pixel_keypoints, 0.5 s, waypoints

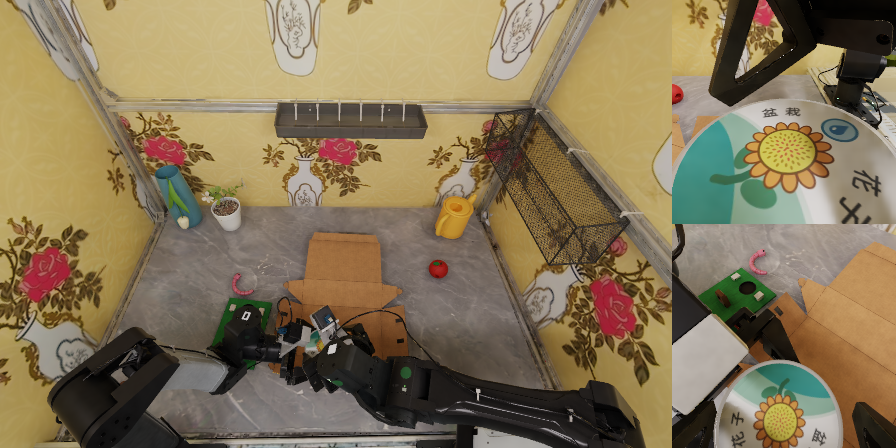R -21 251 664, -47 -5 88, 80 -44 40, 88. L -28 289 708, 99 15 8, -6 75 -66, 73. Camera 845, 1 -66 -75

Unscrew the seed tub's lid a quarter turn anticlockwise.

R519722508477697521499671492 L434684499487712518488675479
